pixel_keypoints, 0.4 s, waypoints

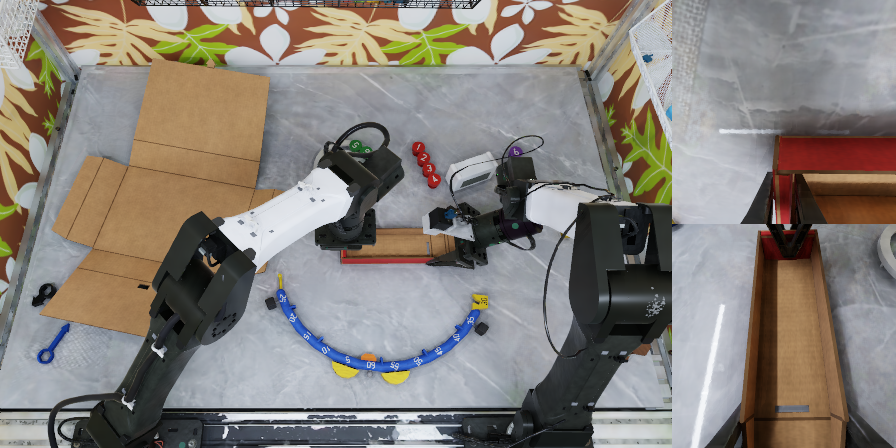R 179 41 905, -75 28 60, -1 -91 41, 60. L 14 38 897, -2 40 92, 100 1 2, 11. Camera 854, 0 -41 -91

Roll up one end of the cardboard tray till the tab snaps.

R656508503599563507595507504 L507492505511533503500534503
